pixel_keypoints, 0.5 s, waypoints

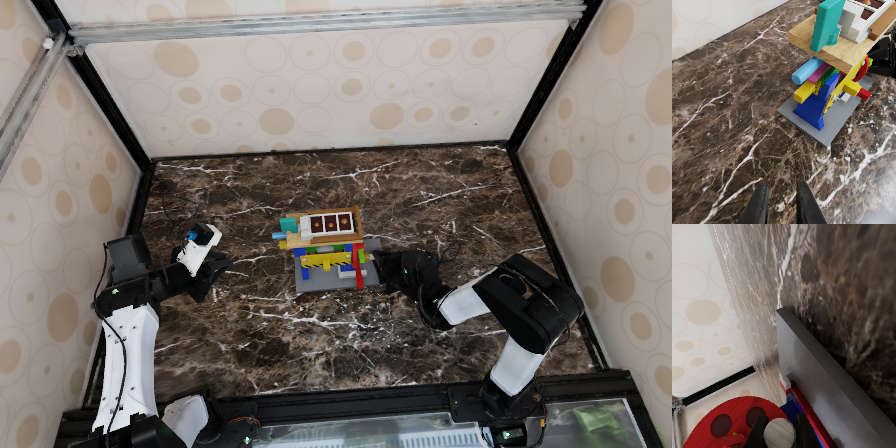R 104 83 992, -49 -39 78, 3 89 46, 15. L -233 77 814, 59 -23 77, 72 58 -38, 19. Camera 927, 0 -54 -84

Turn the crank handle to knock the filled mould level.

R571592486539549488539563484 L335585501393563502383548499
